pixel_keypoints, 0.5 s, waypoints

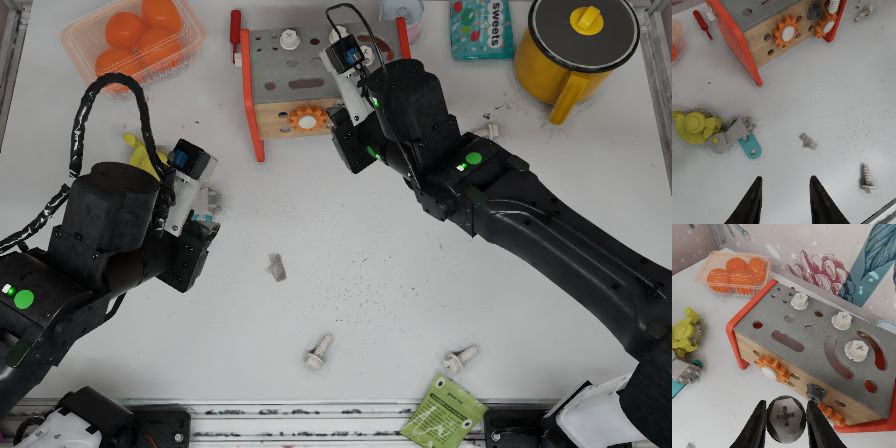R 9 -147 745, -48 -44 76, 80 -58 17, 28. L -161 0 686, 32 -25 92, 86 48 -17, 33. Camera 876, 1 -33 -94

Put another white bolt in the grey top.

R548300477487257472500245467 L300546501380515501348485499
